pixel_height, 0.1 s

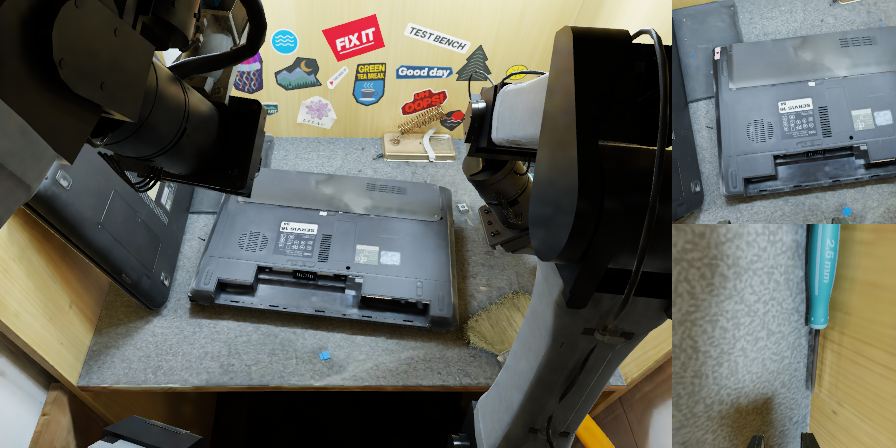R 287 503 382, 62 79 -2, 79 -62 2, 18. L -91 288 312, 14 80 58, 97 0 -23, 46. Camera 550, 1 77 64, 100 -1 0

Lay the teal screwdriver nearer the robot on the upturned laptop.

R553237060504500496499 L229160262500500500501
